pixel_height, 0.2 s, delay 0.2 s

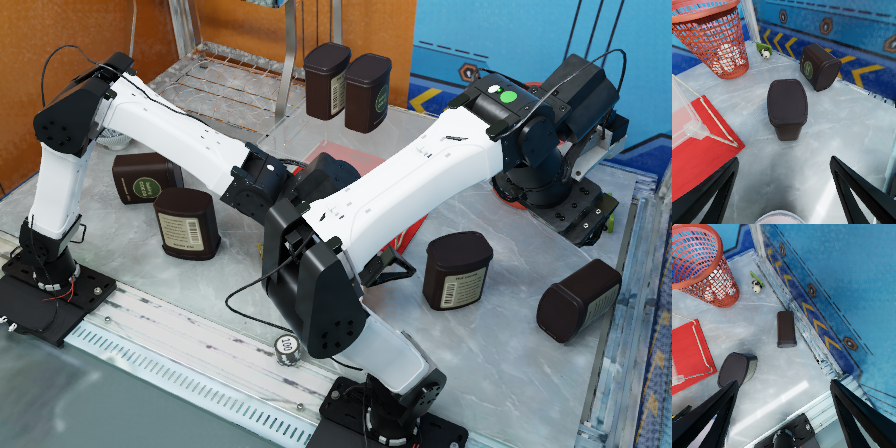R 280 525 580, 49 81 32, 56 -1 -83, 94. L 91 670 668, 80 56 23, 25 4 -97, 94. Camera 807, 0 68 73, 100 0 0

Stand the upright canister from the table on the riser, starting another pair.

R559215279501500502501 L412243145498493489501
